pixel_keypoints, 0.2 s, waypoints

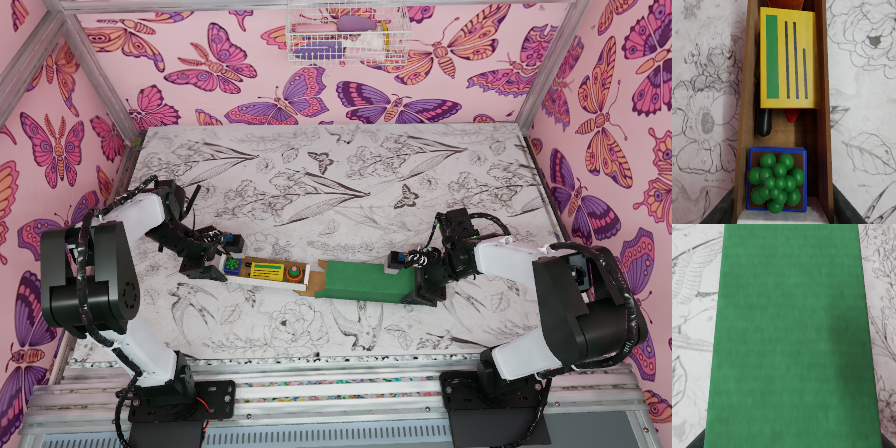R 155 138 920, -59 39 71, 8 -85 53, 67. L -246 95 911, 51 50 70, -9 84 -54, 54. Camera 877, 0 -54 -84

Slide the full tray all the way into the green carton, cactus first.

R610568500569618503569570500 L349525500386581505393544498
